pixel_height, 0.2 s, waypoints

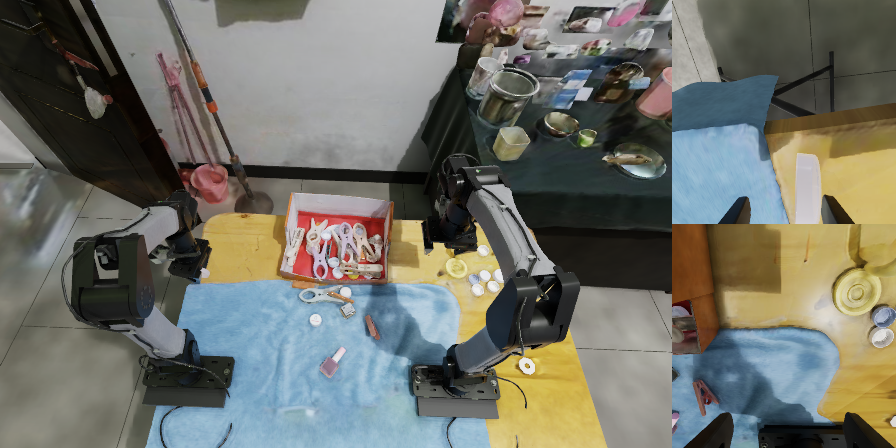R 269 743 426, 0 100 -1, 100 0 -4, 69. L -338 879 424, 1 100 -7, 17 6 98, 44. Camera 923, 2 83 55, 100 -3 0

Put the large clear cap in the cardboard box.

R442250180500500500501 L202272030505500501499
